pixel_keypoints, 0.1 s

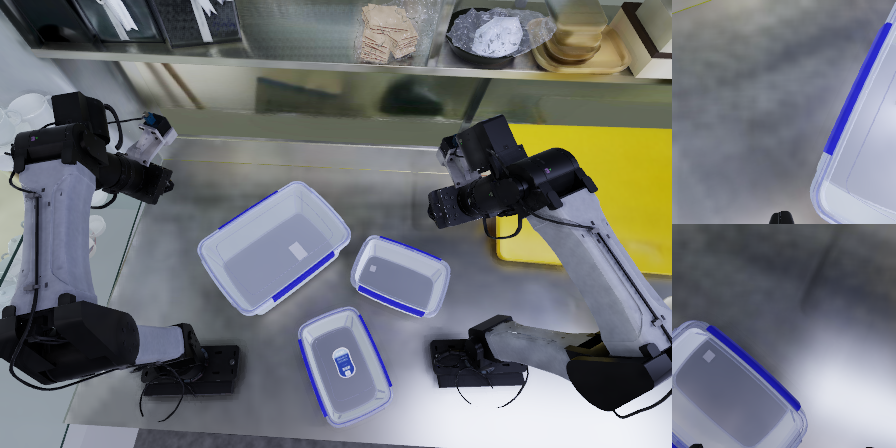R 217 -31 678, -13 10 99, 96 -25 15, 70. L -329 -74 693, 20 7 98, 91 35 -21, 0. Camera 837, 1 -49 -87

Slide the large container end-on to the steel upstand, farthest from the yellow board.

R624476508575498508614481506 L297422540350446527343439530
